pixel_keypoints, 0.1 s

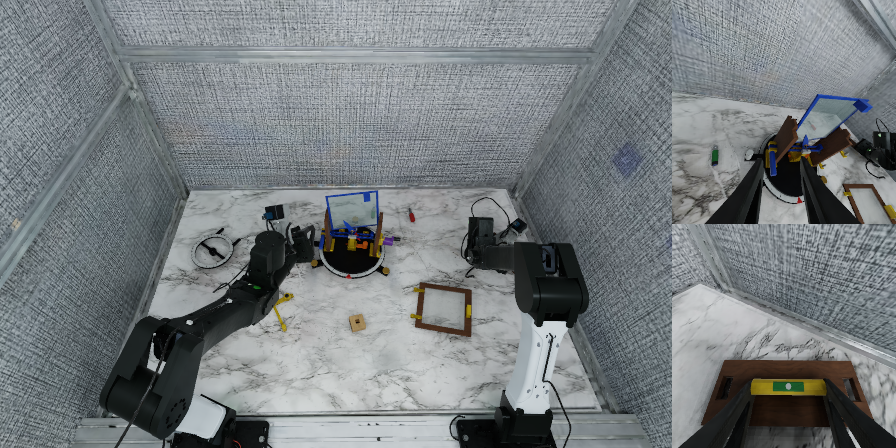R 503 81 1039, 75 0 66, 50 65 -58, 68. L -77 16 870, 35 -54 76, 88 -9 -47, 38. Camera 885, 0 -63 -78

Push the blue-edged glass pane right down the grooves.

R652530458661517457675533482 L473546500494484490476503503
